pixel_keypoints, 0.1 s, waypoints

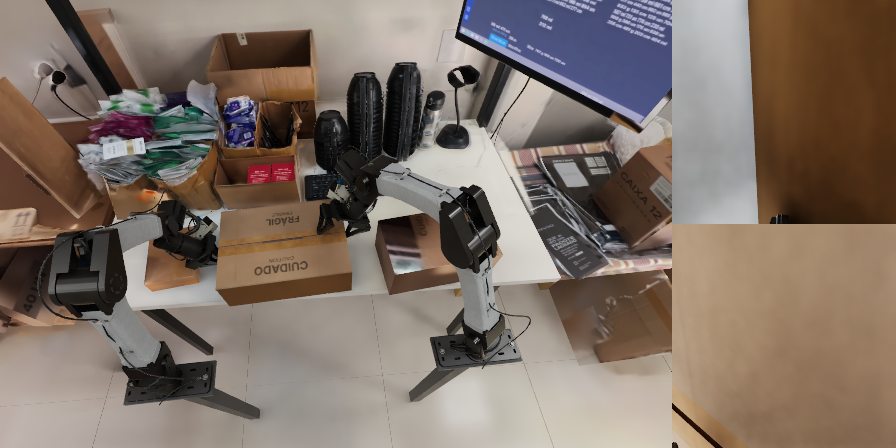R -5 22 931, -51 63 59, 81 10 58, 92. L -322 105 985, 64 39 67, 76 -46 -46, 0. Camera 907, -3 -55 -83

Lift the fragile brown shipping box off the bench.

R521472465477514454509519467 L358533482401550471398555473
